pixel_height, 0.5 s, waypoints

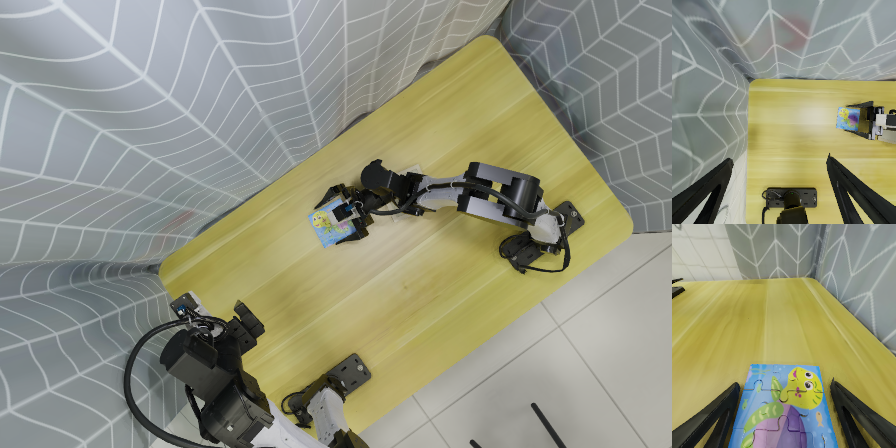R -22 1220 56, -81 36 -46, -49 0 87, 91. L -216 933 -133, -27 88 39, 81 -1 58, 92. Camera 1237, -1 100 5, 100 1 0

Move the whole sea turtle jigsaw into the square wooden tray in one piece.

R330225013500501499501 L219322304500500500500
